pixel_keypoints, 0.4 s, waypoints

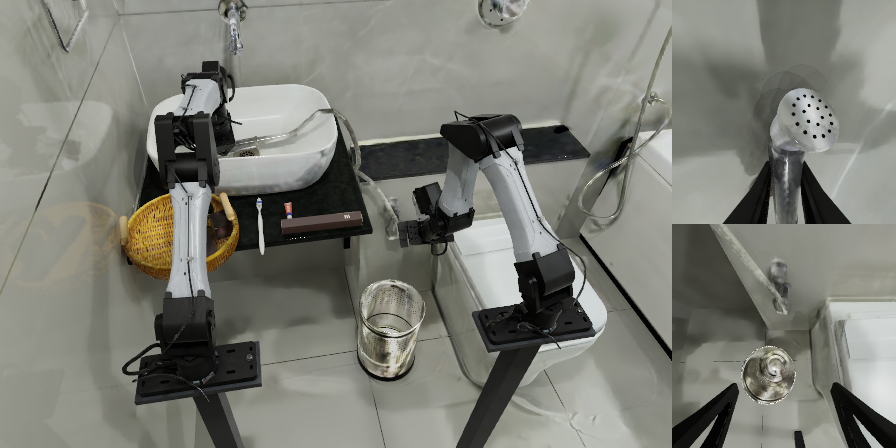R 228 31 1294, -9 15 98, 99 -11 11, 95. L -292 -196 1215, -9 38 92, -27 -90 35, 30. Camera 773, 0 -72 -70

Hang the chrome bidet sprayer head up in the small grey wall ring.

R595507500563520500603513500 L380347501387382497388392506
